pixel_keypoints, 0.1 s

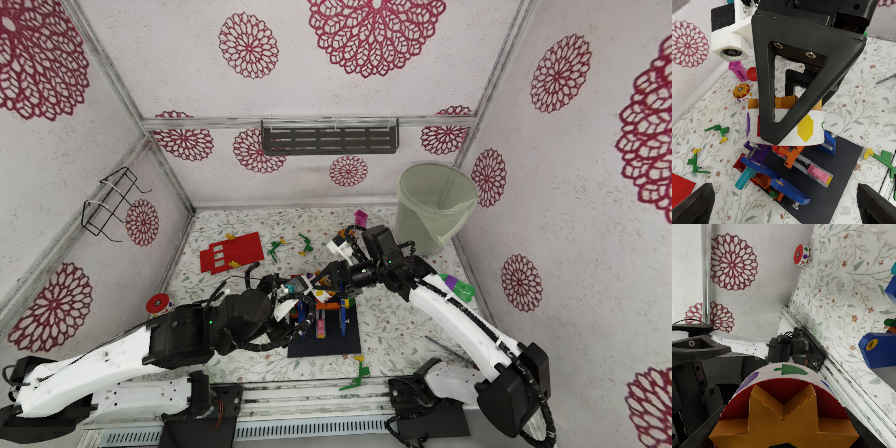R -36 156 647, -92 33 21, 34 38 86, 71. L -88 174 599, 56 -10 82, 58 76 -30, 92. Camera 884, 0 -65 -76

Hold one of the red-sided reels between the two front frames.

R531574502482593529489599475 L423646497480646495452579494
